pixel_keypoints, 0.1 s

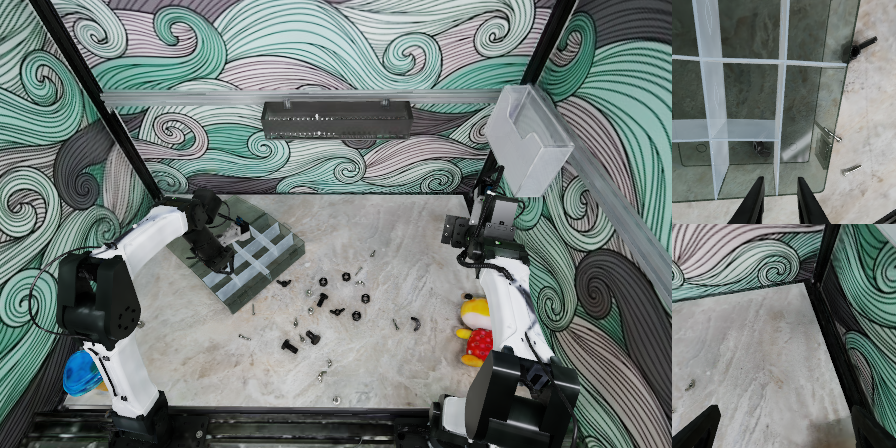R 325 12 799, 16 -17 97, 98 15 -14, 92. L -295 119 890, 19 61 77, 77 39 -50, 23. Camera 866, -1 -64 -76

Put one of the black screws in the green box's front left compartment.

R646523500 L384535471411577476399564479
